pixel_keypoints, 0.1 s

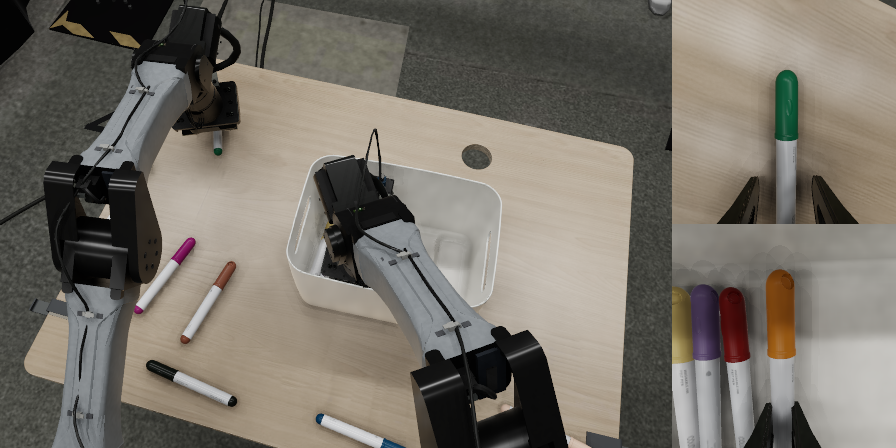R 41 64 837, 6 22 97, 97 21 -10, 13. L -198 -169 970, 1 11 99, 99 -12 1, 39. Camera 807, 0 -46 -89

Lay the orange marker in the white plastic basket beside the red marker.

R526548505520569503533574505 L366318508402350507363356507
